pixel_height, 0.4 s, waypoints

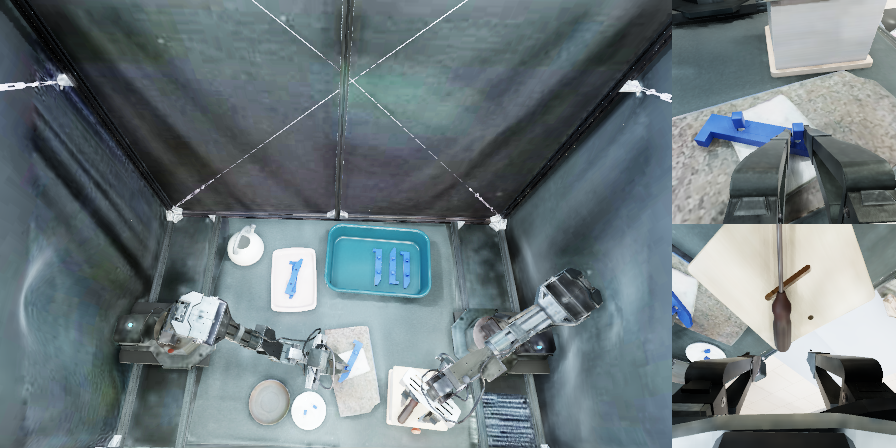R 217 1084 10, -24 93 -27, 74 0 -67, 46. L 52 1209 127, 92 35 -18, -19 0 -98, 8. Camera 1258, 2 89 45, 100 -2 0

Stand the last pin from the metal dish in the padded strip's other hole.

R412411173500500500501 L345368048500501500510
